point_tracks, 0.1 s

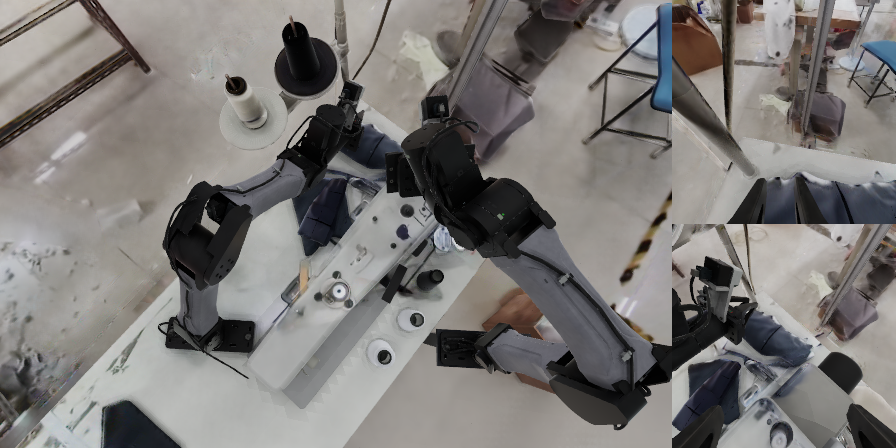R 144 -117 630, -4 -50 86, 100 -10 -1, 90. L 48 -259 858, 47 -66 59, 86 48 -16, 22. Camera 890, -2 -25 -97
0: (440.0, 184.7, 0.527)
1: (388.1, 158.9, 0.631)
2: (452.0, 152.6, 0.630)
10: (331.8, 139.5, 0.787)
11: (364.5, 116.6, 0.855)
12: (348.5, 108.7, 0.861)

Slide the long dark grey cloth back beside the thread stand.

0: (439.8, 184.6, 0.527)
1: (388.0, 158.8, 0.631)
2: (452.0, 152.6, 0.630)
10: (334.5, 146.2, 0.821)
11: (364.2, 127.6, 0.898)
12: (349.6, 120.1, 0.904)
